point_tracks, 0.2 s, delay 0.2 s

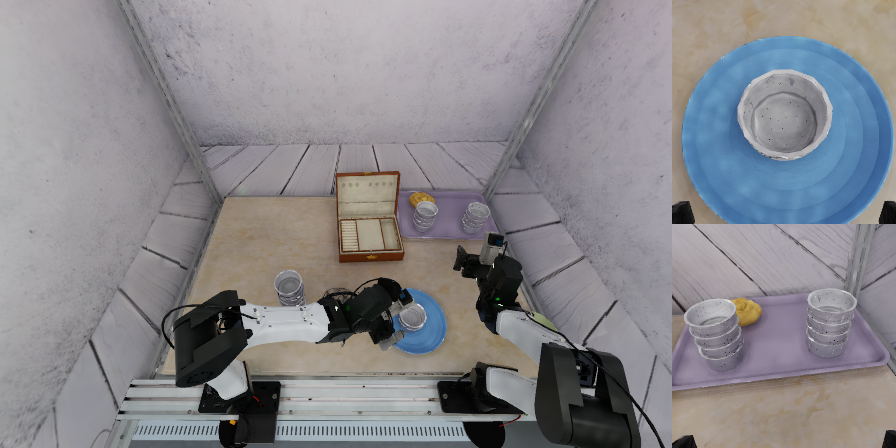R 418 81 825, 15 -54 83, 99 11 -11, 92. L 153 255 747, 68 22 70, 39 70 -60, 92. Camera 851, -1 -65 -76
0: (487.9, 279.5, 0.725)
1: (456.4, 248.8, 0.831)
2: (495.4, 253.5, 0.819)
10: (365.8, 319.2, 0.663)
11: (403.6, 337.7, 0.714)
12: (382.3, 300.4, 0.780)

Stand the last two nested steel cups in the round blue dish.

0: (488.0, 279.4, 0.725)
1: (456.4, 248.7, 0.831)
2: (495.5, 253.3, 0.819)
10: (364.9, 318.5, 0.659)
11: (403.3, 337.2, 0.709)
12: (381.8, 299.6, 0.776)
